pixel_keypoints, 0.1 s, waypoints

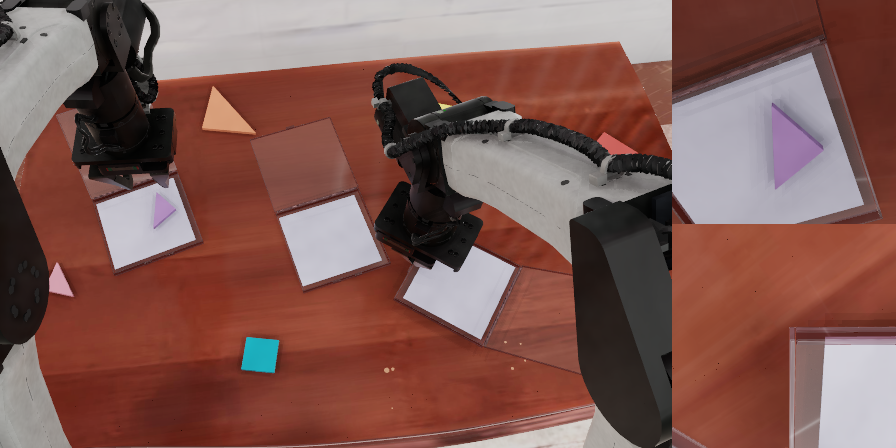R 97 39 740, -3 45 89, 87 45 -20, 2. L -224 -53 731, 0 47 88, 100 -6 3, 38. Camera 705, 0 -46 -89

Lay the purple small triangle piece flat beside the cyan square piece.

R592491520572556516586566517 L280338501338430501286434501
